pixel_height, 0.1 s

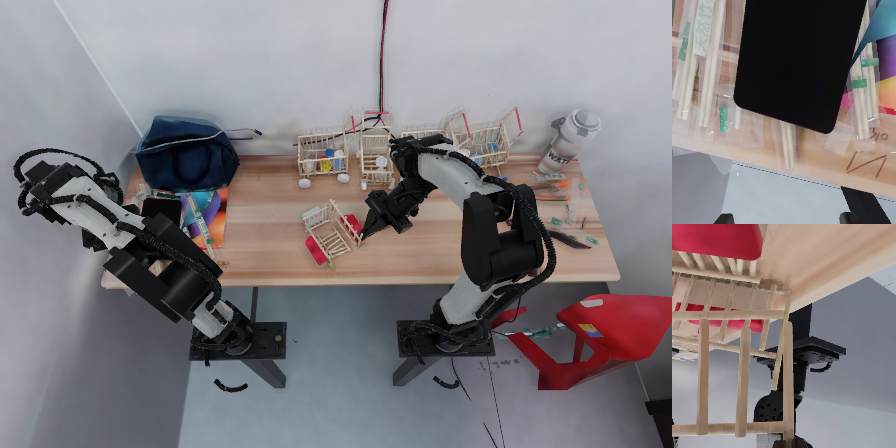R 65 766 388, -63 70 -35, 59 13 -80, 3. L -430 745 370, -4 98 18, 96 -1 27, 47. Camera 894, 0 88 48, 100 0 0

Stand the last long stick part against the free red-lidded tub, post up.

R366238128499501506497 L131238149500500500501
